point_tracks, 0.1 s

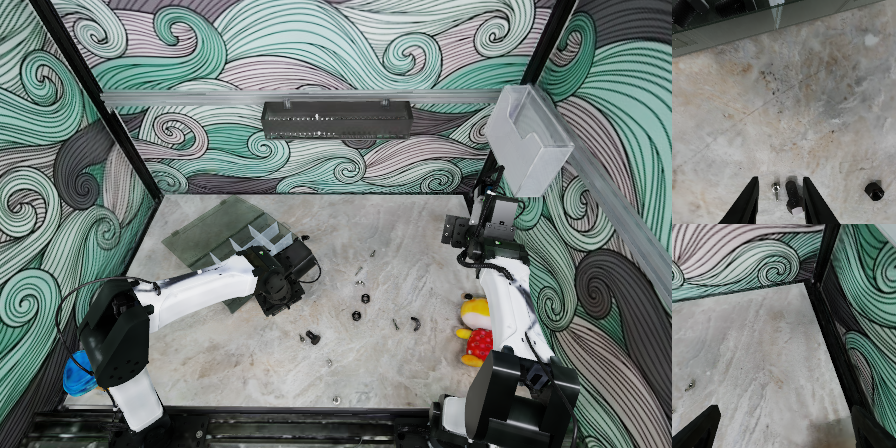R 325 12 799, 16 -17 97, 98 16 -14, 92. L -132 195 837, -1 42 91, 84 -48 24, 31. Camera 866, -1 -64 -76
0: (483.7, 239.6, 0.683)
1: (446.6, 225.4, 0.807)
2: (494.3, 232.6, 0.792)
10: (276.6, 289.2, 0.728)
11: (292.6, 295.4, 0.843)
12: (274.9, 306.3, 0.831)

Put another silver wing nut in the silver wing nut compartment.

10: (285.2, 299.3, 0.710)
11: (299.8, 305.8, 0.824)
12: (281.8, 316.3, 0.811)
